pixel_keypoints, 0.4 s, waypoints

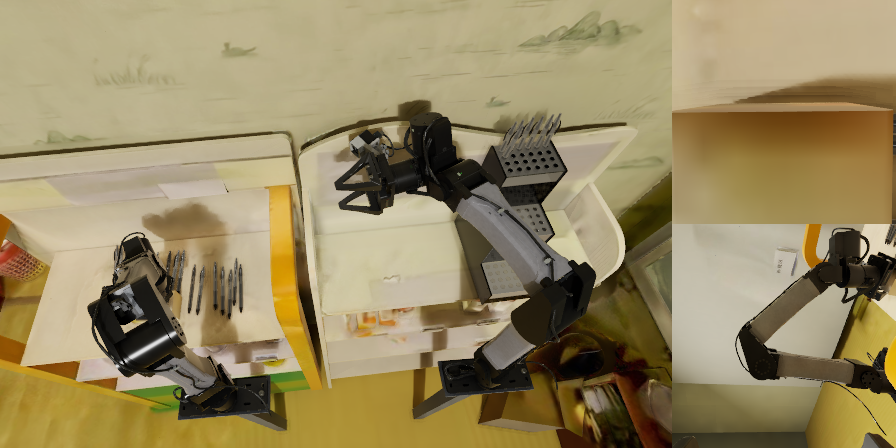R 14 -56 709, -96 28 -1, 10 37 92, 84. L -468 216 992, -32 54 78, -8 -84 54, 68. Camera 976, -2 -52 -85

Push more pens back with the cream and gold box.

R569429500505437504510472497 L322559529327568524322609530
